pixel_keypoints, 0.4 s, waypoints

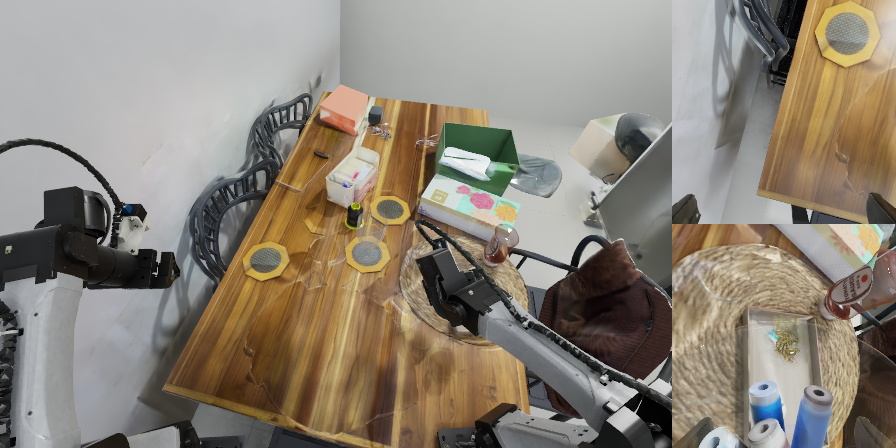R 284 138 754, 40 -6 91, 87 -28 -40, 80. L -354 95 604, -1 24 97, 100 -2 2, 93. Camera 825, 0 -64 -76

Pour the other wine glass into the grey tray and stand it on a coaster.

R641618482633605470658594487 L273563500
